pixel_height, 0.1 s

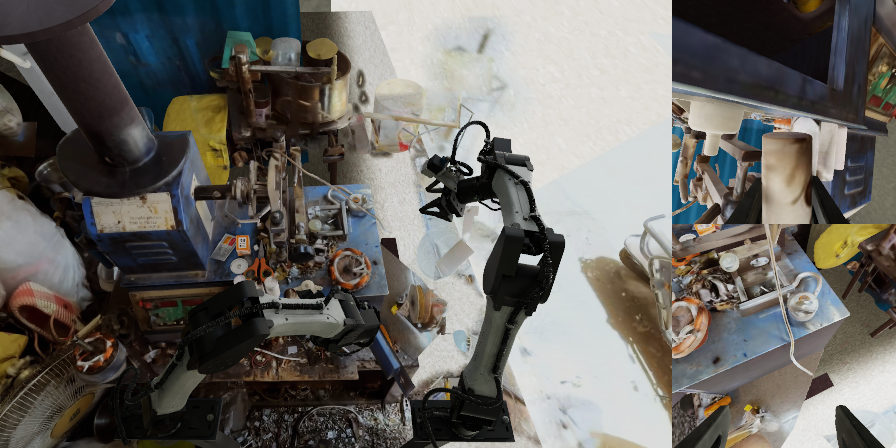R 237 770 610, -71 65 27, 35 1 94, 68. L -88 880 391, -52 53 67, -73 14 -67, 29. Camera 933, 1 82 57, 100 -2 0

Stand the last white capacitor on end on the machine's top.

R427200164500500500499 L290291064502504514489
